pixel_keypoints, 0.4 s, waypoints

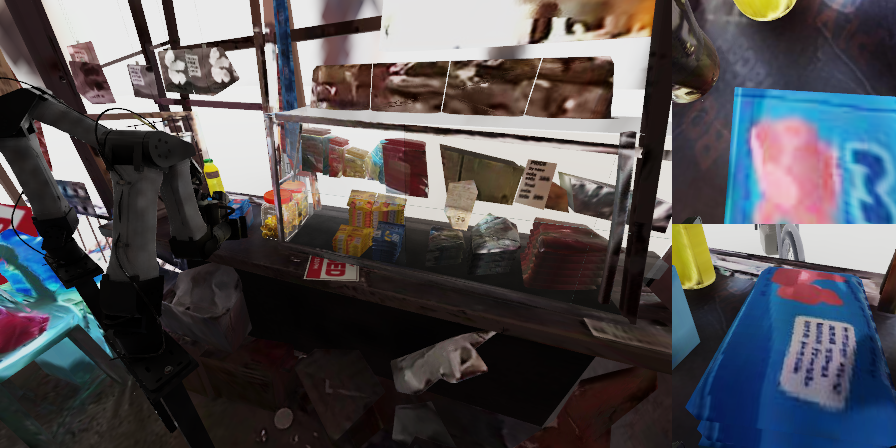R -343 -3 873, -5 -25 97, 100 -4 4, 86. L -483 -54 924, 5 39 92, 99 12 -10, 77. Camera 469, -1 -87 -50

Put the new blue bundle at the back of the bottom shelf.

R366523424370504441406506428 L327410431368443434340440444
